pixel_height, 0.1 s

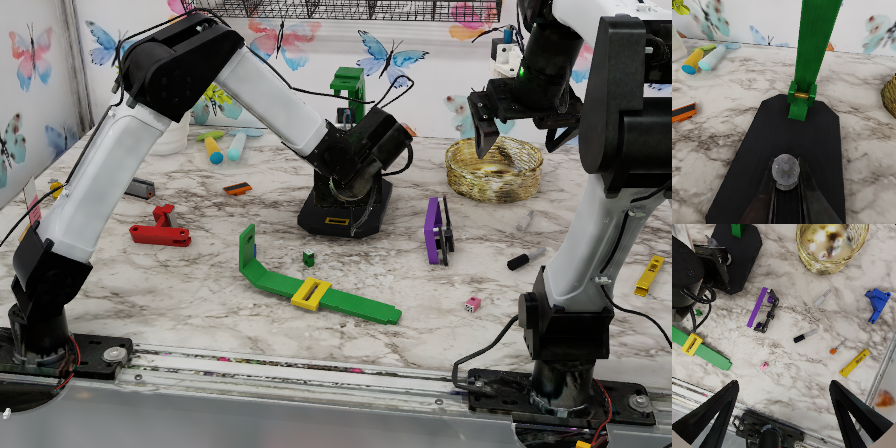R 230 403 946, -9 92 39, 98 1 22, 93. L 13 567 1155, -5 50 87, 100 1 5, 18. Camera 617, 0 48 88, 100 0 0

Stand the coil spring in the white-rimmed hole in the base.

R516145213 L345189048500501500487
